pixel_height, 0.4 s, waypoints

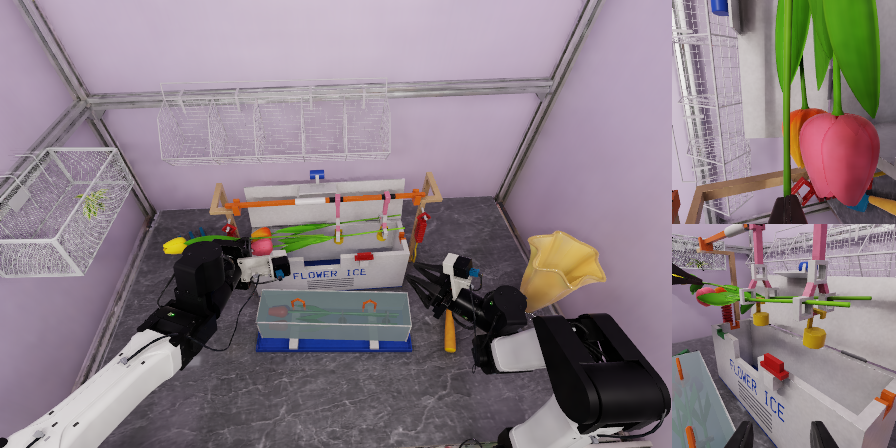R 166 622 415, -81 -9 58, 58 0 81, 35. L -193 554 447, 12 29 95, 1 96 -29, 2. Camera 809, -1 74 67, 100 1 0

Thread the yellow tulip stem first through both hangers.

R415273187500500500501 L246226286511503499498
